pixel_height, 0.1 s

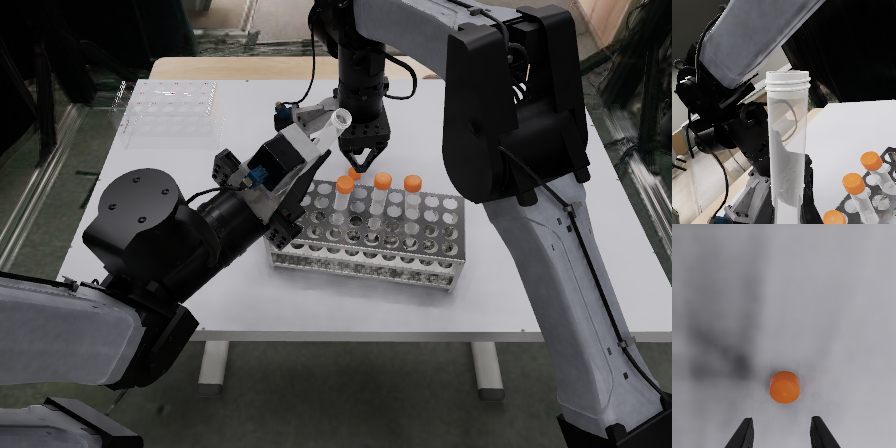R 33 509 493, 2 100 -2, -10 2 99, 36. L -22 347 341, 68 -7 73, 67 46 -58, 14. Camera 549, 0 81 59, 100 0 0

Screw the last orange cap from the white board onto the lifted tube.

R354164022501501501501 L315153202500500500486
